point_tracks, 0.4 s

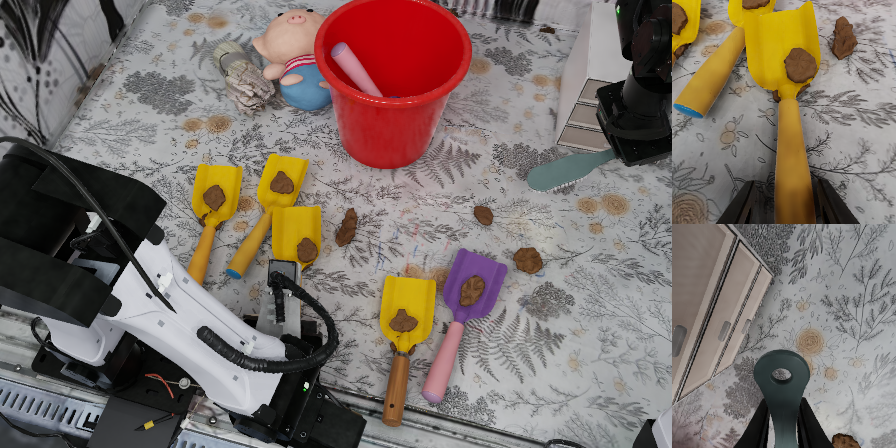R 371 -97 768, 24 31 92, 20 91 -36, 21. L -63 125 755, 6 -28 96, 99 9 -4, 43. Camera 729, -1 -51 -86
0: (646.7, 102.2, 0.658)
1: (618.9, 134.6, 0.776)
2: (630.7, 162.3, 0.761)
10: (270.3, 372.2, 0.640)
11: (311.1, 325.6, 0.754)
12: (261.5, 320.6, 0.757)

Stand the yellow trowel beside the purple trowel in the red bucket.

0: (646.6, 101.9, 0.658)
1: (621.7, 141.3, 0.772)
2: (627.5, 154.8, 0.765)
10: (273.0, 371.0, 0.637)
11: (297.4, 323.6, 0.752)
12: (281.6, 322.1, 0.753)
